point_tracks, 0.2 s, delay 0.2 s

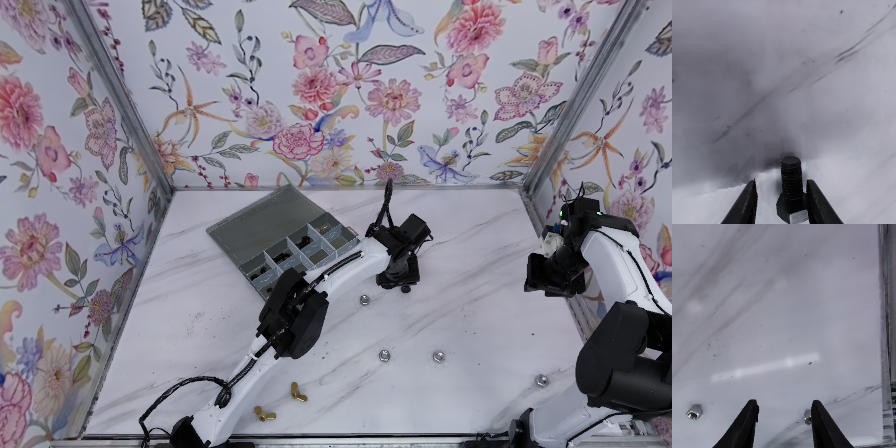R 440 142 834, 1 54 84, 97 21 -14, 40. L 166 144 980, 26 42 87, 96 -15 -22, 37. Camera 870, -1 -64 -76
0: (565.5, 264.3, 0.733)
1: (523.7, 285.9, 0.838)
2: (552.6, 292.3, 0.830)
10: (394.8, 264.9, 0.876)
11: (412.0, 279.0, 0.974)
12: (389.7, 281.5, 0.986)

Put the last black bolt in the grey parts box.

0: (565.4, 264.3, 0.733)
1: (523.8, 285.9, 0.838)
2: (552.5, 292.2, 0.829)
10: (396.8, 265.0, 0.883)
11: (414.7, 278.1, 0.981)
12: (392.6, 280.8, 0.994)
